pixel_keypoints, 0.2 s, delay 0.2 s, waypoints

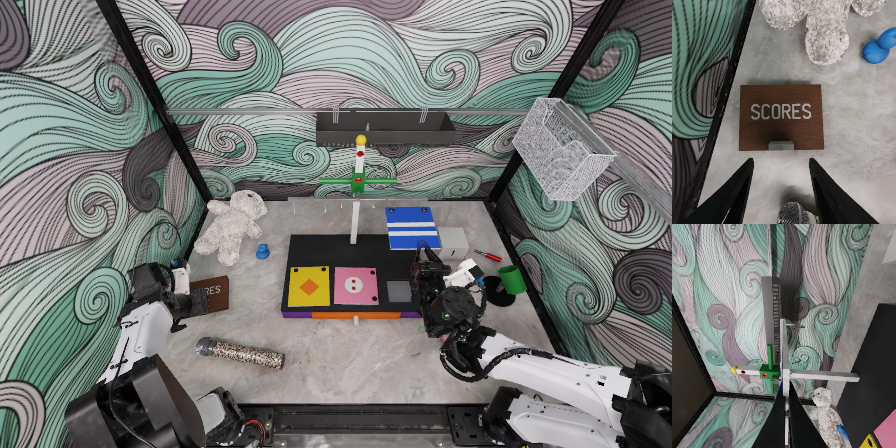R 205 51 645, 1 -81 58, 1 58 81, 5. L -384 212 747, -11 18 98, 97 -17 14, 57. Camera 792, 0 -65 -76

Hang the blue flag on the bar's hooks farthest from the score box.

R594604519586529521584534512 L339622501375610502343621500
